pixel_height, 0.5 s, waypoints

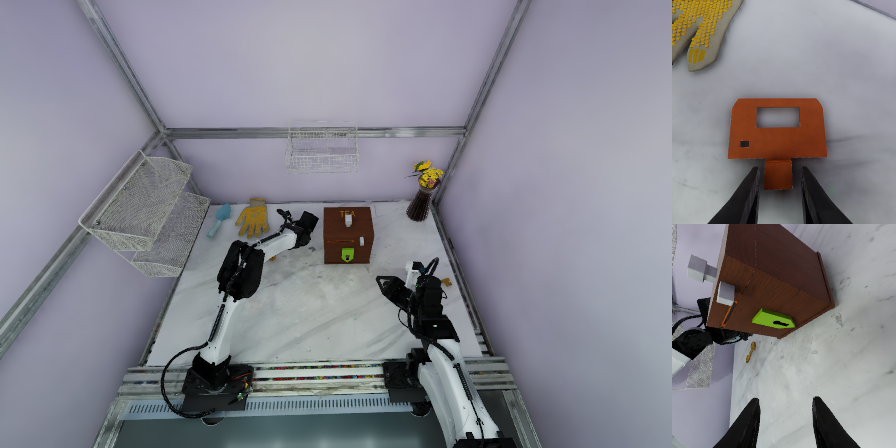R 156 750 357, -53 45 72, 59 81 -7, 39. L -184 877 628, -33 76 56, 85 -2 52, 30. Camera 904, 0 78 63, 100 0 0

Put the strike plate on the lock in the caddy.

R383282154500500501501 L293239015497499501485
